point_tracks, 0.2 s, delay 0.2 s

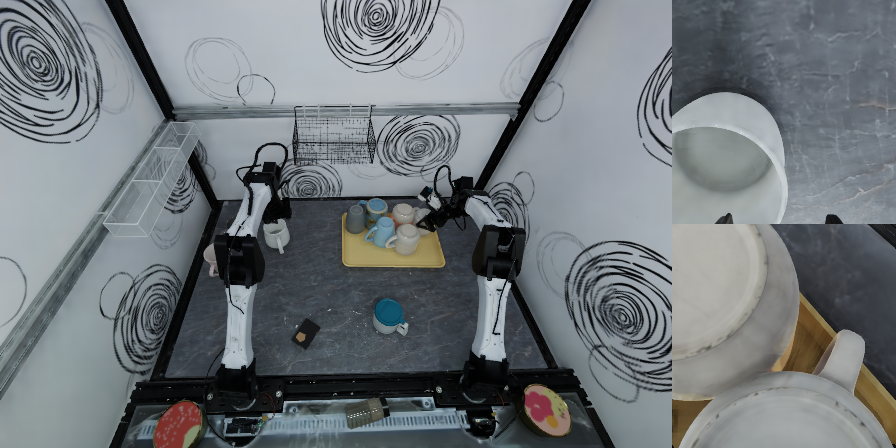R 350 -24 1078, -51 20 84, 63 -58 52, 94. L -196 -18 996, 8 41 91, 98 -20 0, 40. Camera 875, 0 -65 -76
0: (451.0, 210.8, 0.977)
1: (417.9, 226.4, 1.048)
2: (431.4, 210.0, 1.107)
10: (272.4, 203.2, 0.887)
11: (290.2, 217.5, 0.996)
12: (274.1, 220.8, 0.996)

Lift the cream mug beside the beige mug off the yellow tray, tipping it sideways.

0: (449.1, 211.2, 0.984)
1: (416.7, 226.8, 1.058)
2: (430.7, 210.4, 1.115)
10: (272.7, 199.5, 0.887)
11: (290.8, 212.1, 0.998)
12: (274.7, 215.5, 0.999)
